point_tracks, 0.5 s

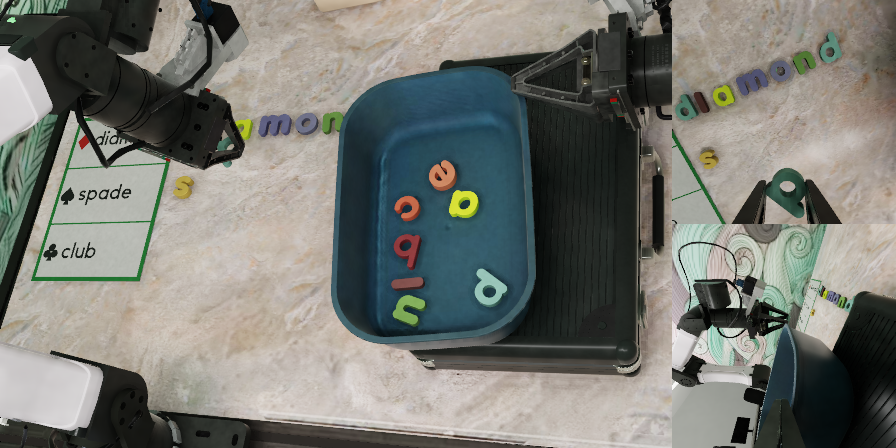R 162 -119 773, -91 3 42, 42 20 89, 0. L -111 -79 894, 48 20 85, 80 30 -52, 27. Camera 779, -36 -43 -83
0: (677.7, 69.2, 0.722)
1: (524.3, 79.4, 0.764)
2: (529.7, 87.5, 0.782)
10: (142.1, 105.2, 0.792)
11: (240.5, 150.0, 0.882)
12: (205.5, 137.7, 0.906)

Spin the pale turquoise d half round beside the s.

0: (677.9, 69.1, 0.722)
1: (524.5, 79.4, 0.764)
2: (529.9, 87.4, 0.782)
10: (106.5, 125.9, 0.851)
11: (206.1, 163.3, 0.938)
12: (182.5, 143.0, 0.961)
